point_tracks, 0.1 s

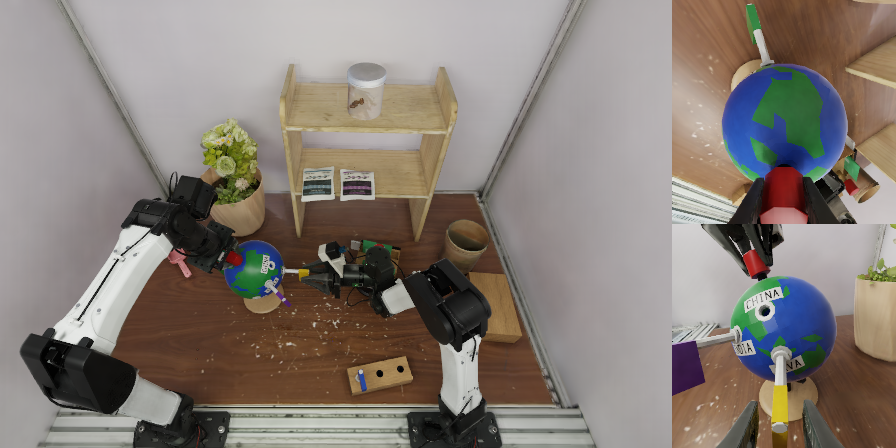R -75 128 859, -100 -3 8, 8 -71 70, 30. L -242 78 778, 27 37 89, 43 -87 24, 28. Camera 883, 0 -64 -77
0: (353.6, 275.6, 0.850)
1: (305.5, 281.9, 0.841)
2: (308.2, 266.0, 0.877)
10: (199.6, 240.5, 0.671)
11: (237.3, 248.4, 0.784)
12: (226.9, 266.9, 0.772)

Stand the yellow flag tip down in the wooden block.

0: (351.2, 274.9, 0.849)
1: (303.0, 281.2, 0.841)
2: (305.8, 265.3, 0.876)
10: (199.6, 240.5, 0.671)
11: (235.8, 251.1, 0.782)
12: (228.5, 264.1, 0.774)
